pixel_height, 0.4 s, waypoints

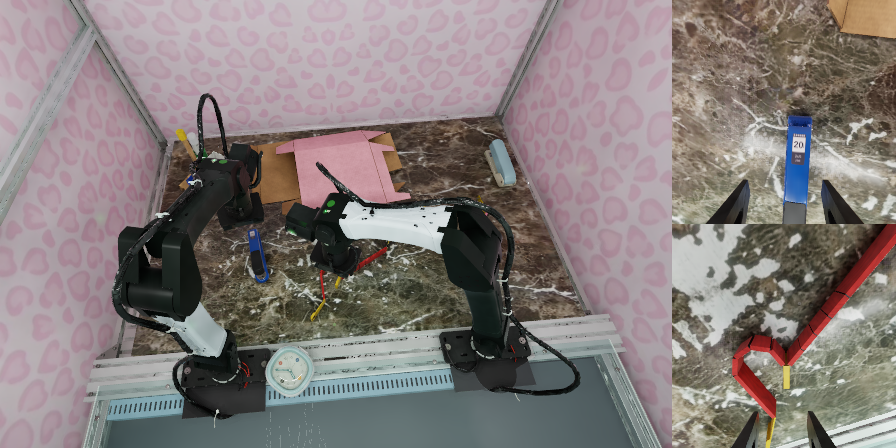R -19 791 350, 0 100 -1, 93 0 -38, 34. L -255 762 472, -16 97 16, 94 10 32, 49. Camera 869, -2 85 52, 100 3 0

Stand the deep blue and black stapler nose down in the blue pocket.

R337271078500500500499 L251238096482504482501
